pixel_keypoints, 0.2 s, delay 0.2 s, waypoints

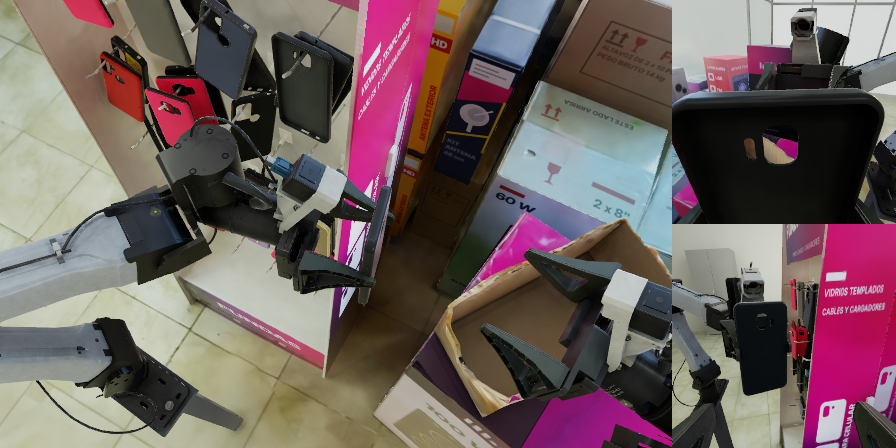R 172 67 478, -80 -56 21, 59 -70 40, 92. L 39 25 522, 95 29 -11, -31 84 -46, 74. Camera 809, 0 -44 -90

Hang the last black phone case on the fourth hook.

R795727499651681496706544502 L387495476504535521498437509
